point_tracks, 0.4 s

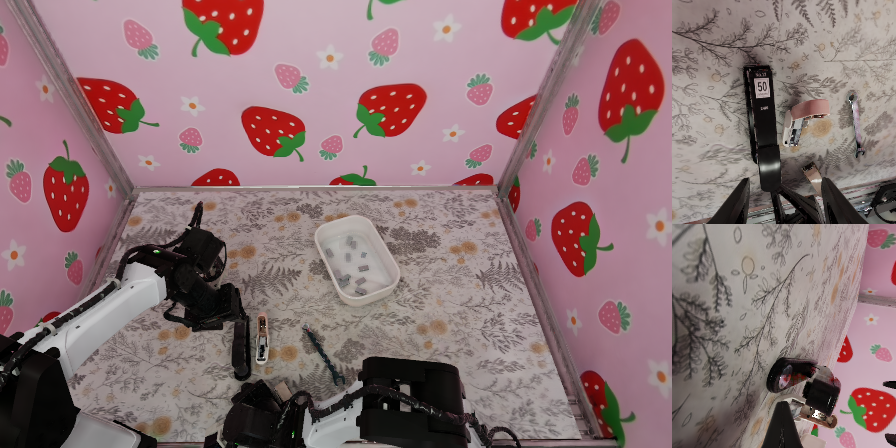R -186 342 817, -53 -14 83, -39 -84 -39, 0. L -221 203 824, 31 57 76, 94 -31 -14, 53. Camera 885, 0 -64 -77
0: (269.2, 420.9, 0.717)
1: (249.0, 391.7, 0.821)
2: (244.4, 385.2, 0.813)
10: (197.9, 296.5, 0.732)
11: (246.5, 316.0, 0.819)
12: (215.2, 325.7, 0.829)

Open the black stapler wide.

0: (266.7, 419.9, 0.715)
1: (245.3, 390.1, 0.817)
2: (240.9, 383.6, 0.809)
10: (214.3, 312.6, 0.718)
11: (247.7, 333.3, 0.818)
12: (211.8, 340.1, 0.811)
